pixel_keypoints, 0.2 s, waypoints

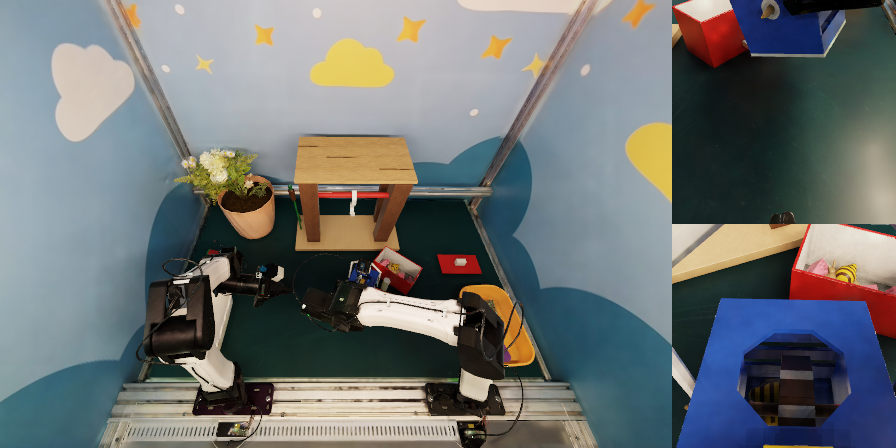R 66 194 786, 26 -8 96, 93 29 -23, 74. L -143 196 813, 92 22 34, 5 77 -63, 0. Camera 884, 2 -64 -77

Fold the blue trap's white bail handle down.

R508633498506597494532611498 L411590500
